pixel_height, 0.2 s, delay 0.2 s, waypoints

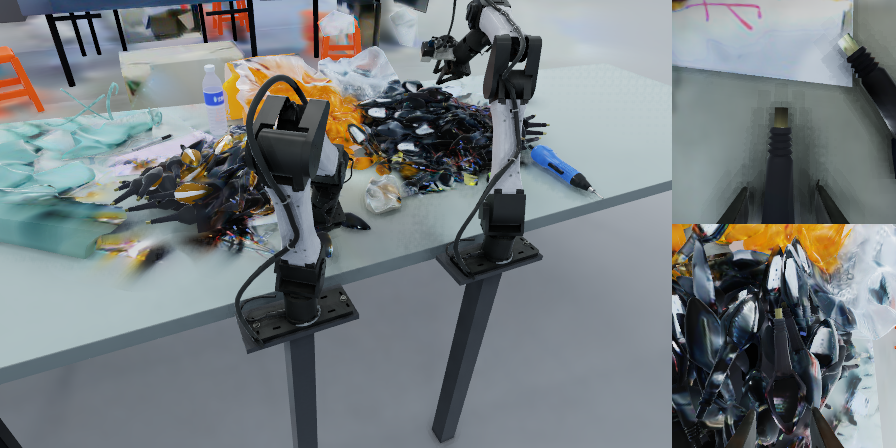R 295 435 1310, -46 76 47, -7 -55 83, 34. L -44 663 875, -16 91 39, 93 1 38, 42. Camera 678, 0 59 81, 100 -1 0

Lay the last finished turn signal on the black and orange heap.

R447071269501498500501 L315232015500500500458
